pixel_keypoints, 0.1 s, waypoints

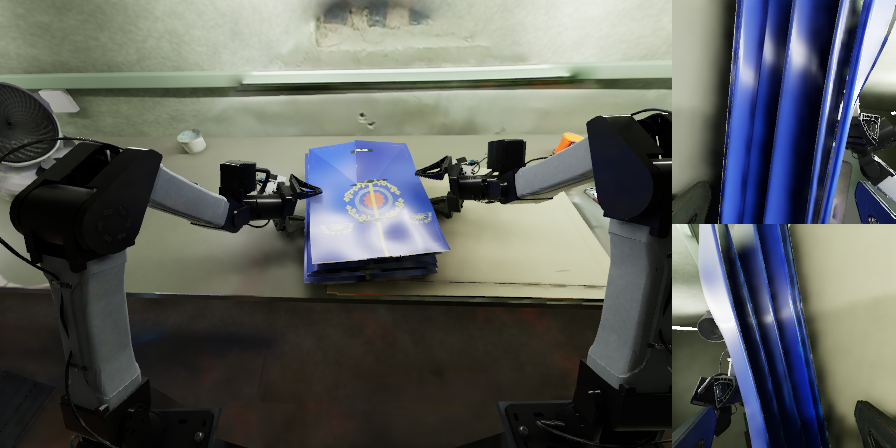R 217 -88 721, -83 -6 55, 35 72 60, 91. L -59 -44 709, 85 -6 52, 32 -73 -61, 92. Camera 554, -5 -66 -75

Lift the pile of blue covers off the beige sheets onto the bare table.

R636446499579419486586474497 L430477503484448501472500501
